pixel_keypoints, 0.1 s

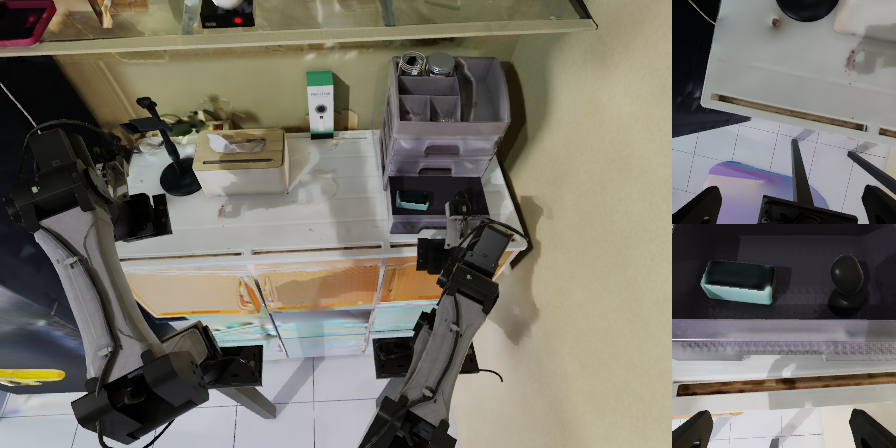R 229 43 824, 0 -28 96, 100 0 0, 91. L -342 7 671, -11 15 98, 96 -23 14, 92. Camera 779, 0 -52 -85

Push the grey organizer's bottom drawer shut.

R622544528580504518634505517 L271489500339494500268517500
